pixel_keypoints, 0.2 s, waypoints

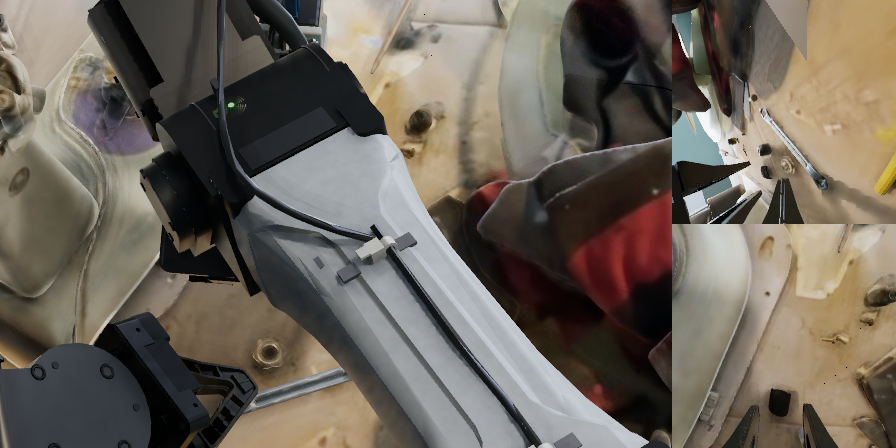R -28 4 836, 3 11 99, 100 7 -4, 32. L -52 83 801, 63 -19 76, -49 66 57, 0. Camera 808, 0 -37 -93

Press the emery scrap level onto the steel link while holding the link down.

R428490509402524507490534507 L219850500
